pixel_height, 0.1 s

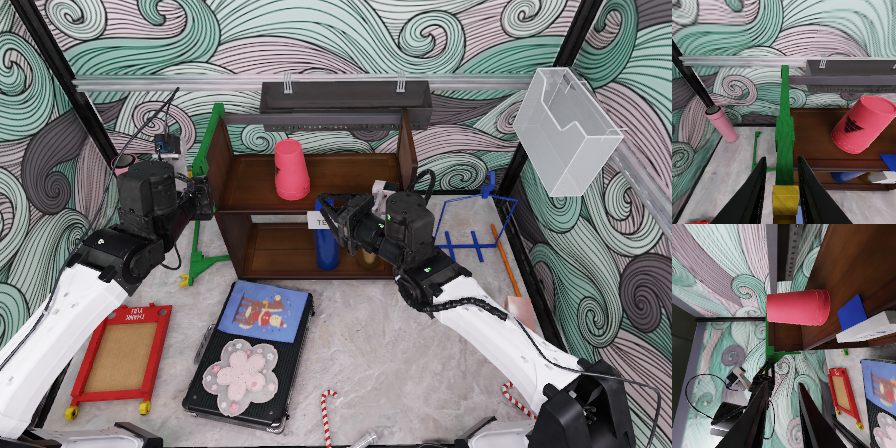R -23 513 486, -73 10 67, 8 100 -6, 32. L -265 490 525, -1 32 95, 100 0 1, 33. Camera 880, -1 76 65, 100 1 0

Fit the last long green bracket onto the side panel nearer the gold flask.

R326206366500500500501 L191189393498499500499
